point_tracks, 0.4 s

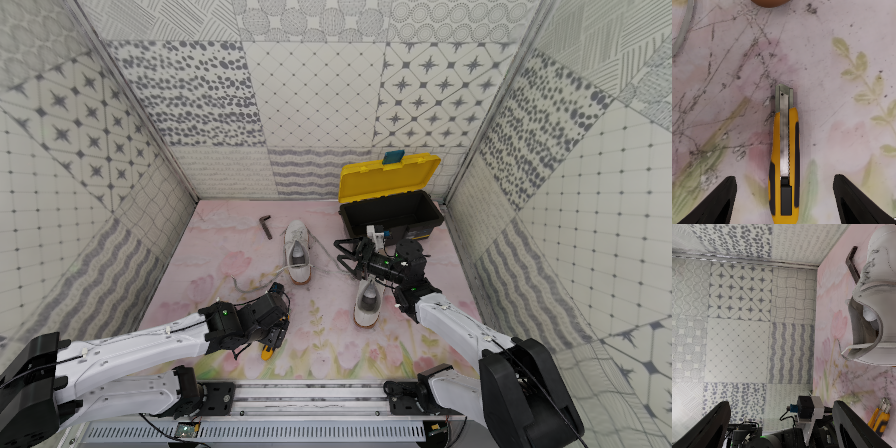R 13 76 650, -90 -28 33, 10 60 79, 78. L -183 293 692, 12 33 94, 94 27 -22, 73. Camera 800, 1 -63 -78
0: (383.4, 267.0, 0.610)
1: (339.1, 242.2, 0.611)
2: (342.3, 260.5, 0.689)
10: (254.6, 328.4, 0.579)
11: (287.3, 330.8, 0.682)
12: (259.1, 319.3, 0.702)

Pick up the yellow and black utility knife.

0: (376.4, 264.8, 0.622)
1: (333.5, 239.7, 0.616)
2: (334.8, 259.2, 0.692)
10: (256.3, 328.6, 0.587)
11: (287.7, 332.3, 0.688)
12: (259.6, 320.7, 0.708)
